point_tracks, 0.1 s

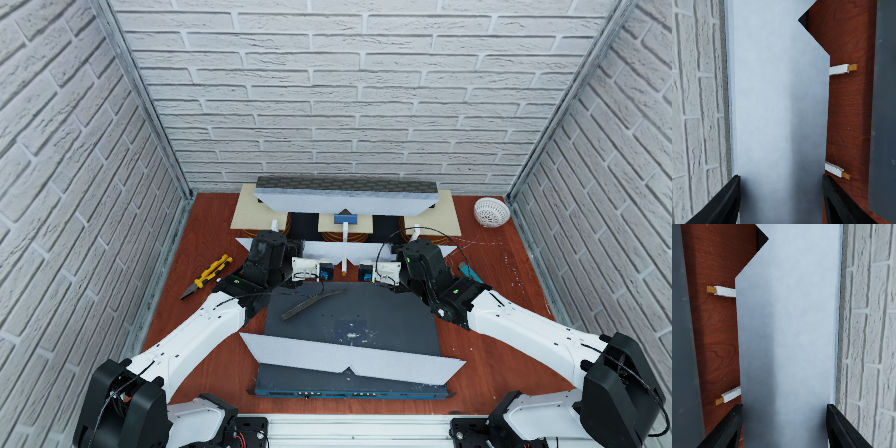R 136 81 834, -29 -27 92, 4 -96 -28, 59. L -87 73 835, 34 -23 91, -4 96 26, 59. Camera 890, 1 -63 -78
0: (416.7, 277.9, 0.724)
1: (390.5, 272.2, 0.845)
2: (393.1, 242.0, 0.824)
10: (275.7, 271.6, 0.726)
11: (300.1, 268.9, 0.846)
12: (300.4, 238.4, 0.825)

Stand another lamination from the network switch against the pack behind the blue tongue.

0: (415.1, 265.7, 0.741)
1: (390.1, 248.1, 0.856)
2: (392.7, 226.6, 0.825)
10: (277.4, 259.2, 0.745)
11: (300.6, 244.6, 0.860)
12: (300.4, 222.8, 0.831)
